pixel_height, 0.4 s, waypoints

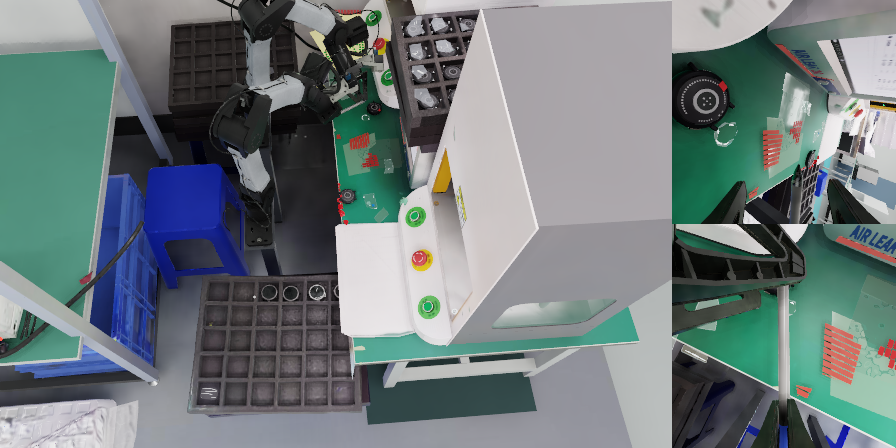R 6 1263 984, 46 84 28, 51 1 -86, 7. L 77 1266 1042, 45 57 -69, 27 -82 -50, 58. Camera 1353, 0 90 44, 100 0 0

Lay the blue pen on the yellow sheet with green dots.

R336113089500499500493 L360098091497501499499
